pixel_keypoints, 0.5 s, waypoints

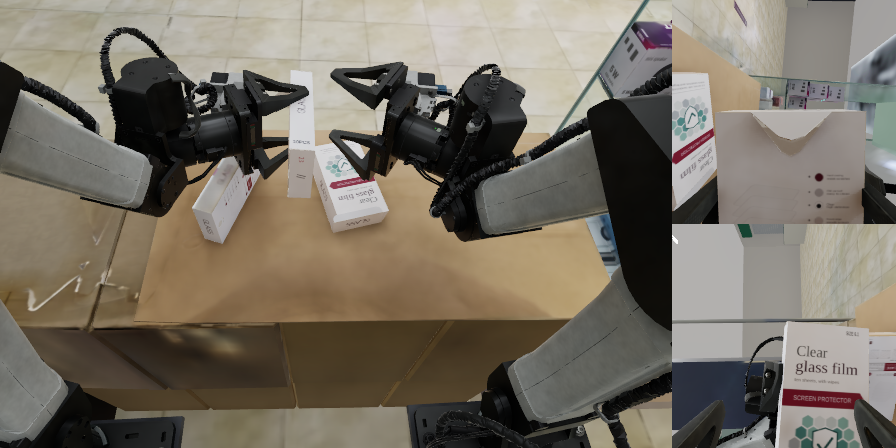R 5 -147 535, -86 -44 26, -3 56 83, 94. L -53 -143 571, 88 -29 37, 12 -61 -78, 81. Camera 558, 4 -55 -84

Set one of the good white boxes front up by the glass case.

R579395498494286497492390496 L365363471452276457456364464
